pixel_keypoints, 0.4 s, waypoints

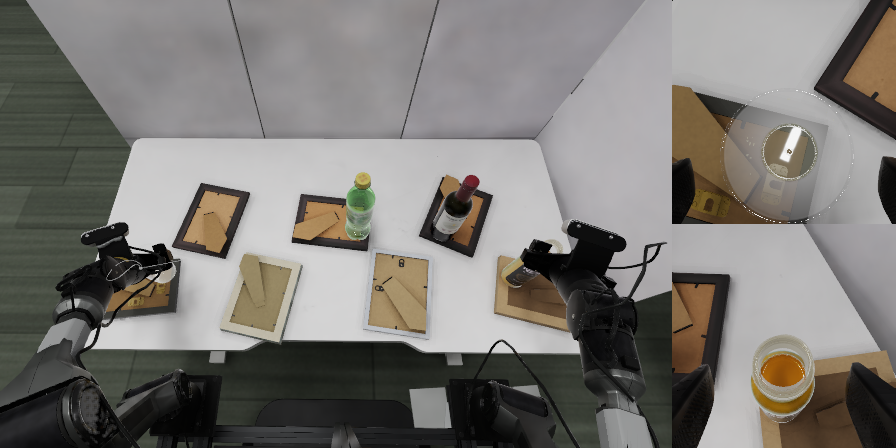R 410 55 671, 27 -31 91, 93 34 -16, 71. L -413 86 774, -17 0 99, 93 -33 16, 98. Camera 848, -1 -44 -90

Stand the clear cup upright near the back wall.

R731578560690527550734551551 L297568564343545554291573555
